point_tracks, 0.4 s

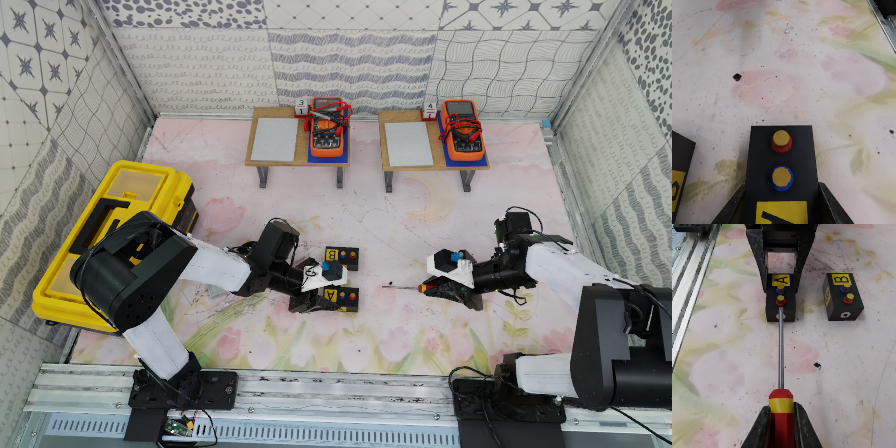R 188 127 822, -80 27 53, 6 -85 52, 16. L -4 154 885, 81 37 46, -7 84 -54, 44. Camera 863, -2 -53 -85
0: (491.7, 275.9, 0.759)
1: (431.5, 296.7, 0.813)
2: (430.5, 280.0, 0.832)
10: (285.4, 279.2, 0.830)
11: (332.9, 310.6, 0.868)
12: (335.2, 282.6, 0.902)

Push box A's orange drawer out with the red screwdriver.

0: (490.0, 275.8, 0.759)
1: (429.8, 293.0, 0.818)
2: (429.3, 283.6, 0.828)
10: (286.8, 280.3, 0.837)
11: (335.5, 300.5, 0.885)
12: (336.1, 291.8, 0.896)
